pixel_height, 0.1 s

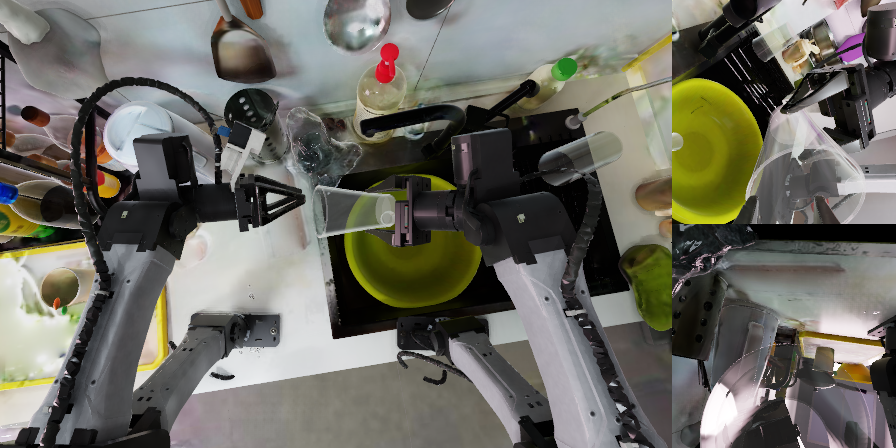R 54 495 87, -77 63 11, 0 18 -98, 63. L -71 464 105, 96 25 13, 28 -83 -48, 31. Camera 873, -2 99 13, 100 2 0

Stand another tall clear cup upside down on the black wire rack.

R404208365510500483459 L286203402500503503499
